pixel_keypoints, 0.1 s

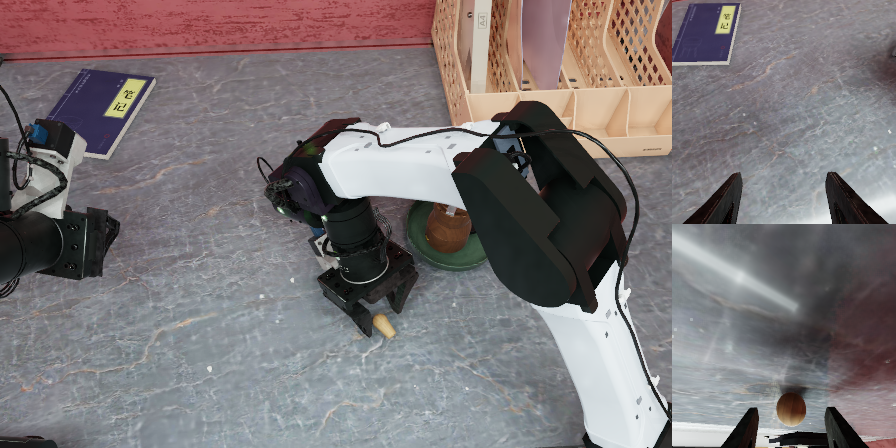R 57 118 756, 26 77 58, 79 -52 33, 45. L -275 2 658, 14 -15 98, 98 16 -11, 60. Camera 714, 0 -56 -83

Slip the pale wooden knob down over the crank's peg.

R524539503523666505565619507 L180533500288513500217494500
